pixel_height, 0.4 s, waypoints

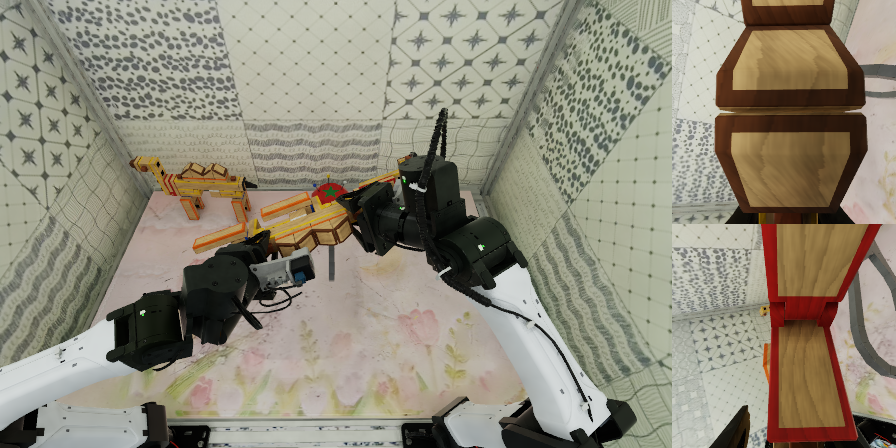R 18 452 397, -66 45 60, 31 89 -33, 50. L -120 491 359, 27 24 93, 28 90 -32, 31. Camera 869, 0 77 63, 100 0 0

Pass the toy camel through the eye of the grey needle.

R372228421489500492500 L265233408504500483469
